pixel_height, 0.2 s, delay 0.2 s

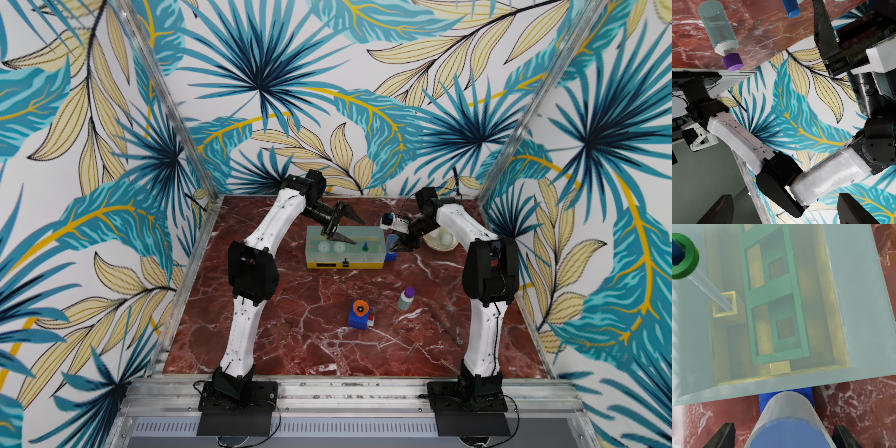R 207 797 551, -56 83 8, 16 2 99, 55. L 67 643 480, 89 37 -28, 42 -38 82, 59. Camera 889, 1 78 62, 100 -1 0

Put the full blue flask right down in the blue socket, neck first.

R405235142501501499501 L357232246500500500501
